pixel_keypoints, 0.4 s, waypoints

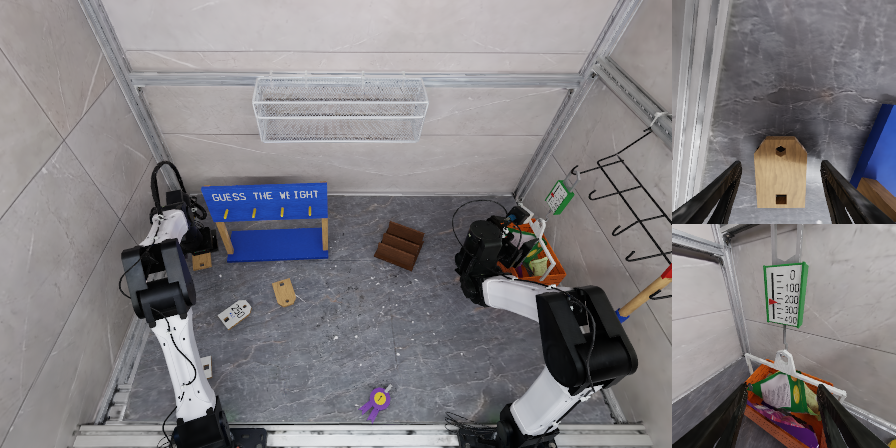R 447 18 862, 85 -38 36, 52 66 -55, 67. L -404 83 1061, -8 42 90, 96 -21 18, 78. Camera 891, 1 -64 -77

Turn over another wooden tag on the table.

R649541500669493502700532498 L353520505383536505346548504
